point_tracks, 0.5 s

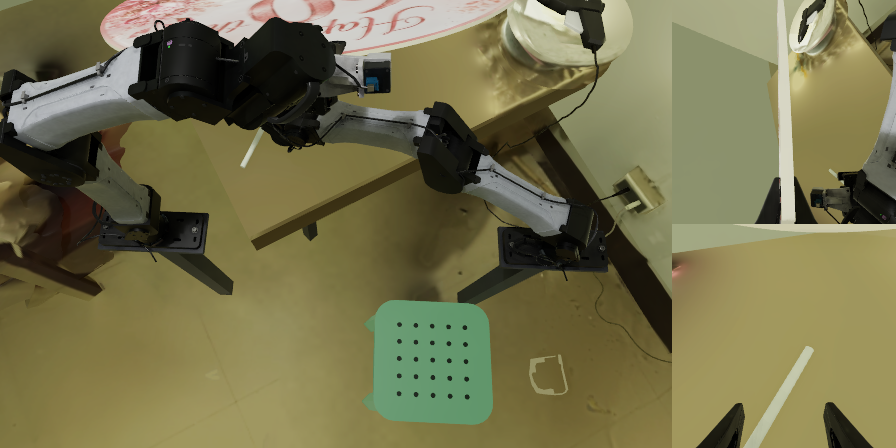R -115 -286 1015, -14 -63 76, 99 -17 4, 56. L 2 -226 628, 52 -54 66, 8 80 59, 7. Camera 1187, 0 -30 -95
0: (284.2, 113.8, 0.923)
1: (263.0, 90.4, 1.013)
2: (299.0, 84.8, 1.016)
10: (283.0, 81.4, 0.548)
11: (338.7, 59.7, 0.636)
12: (337.1, 38.8, 0.620)

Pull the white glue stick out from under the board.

0: (283.5, 114.3, 0.962)
1: (263.3, 91.7, 1.053)
2: (297.9, 86.3, 1.055)
10: (283.2, 81.3, 0.548)
11: (338.7, 57.3, 0.634)
12: (337.4, 40.8, 0.621)
